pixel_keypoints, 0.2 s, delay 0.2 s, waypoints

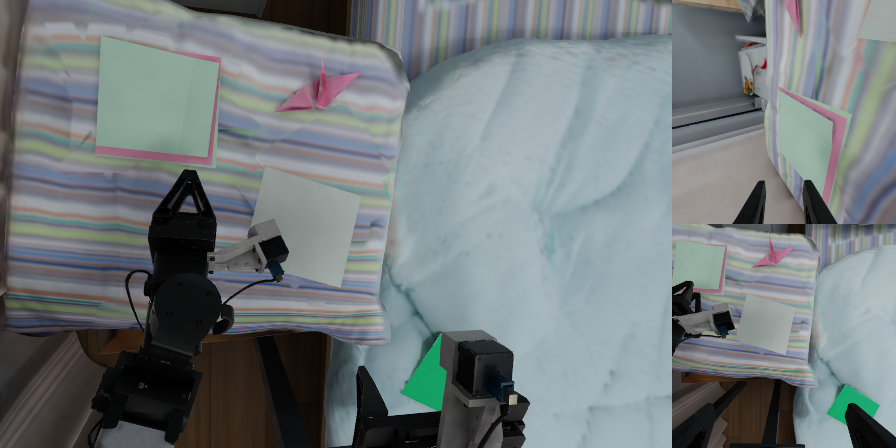R 71 137 451, -21 -54 82, 97 0 25, 95. L -171 -44 588, -4 -90 43, -26 42 87, 28. Camera 929, 24 10 -97

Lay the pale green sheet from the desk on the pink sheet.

R636893500 L354501553363384545364355555
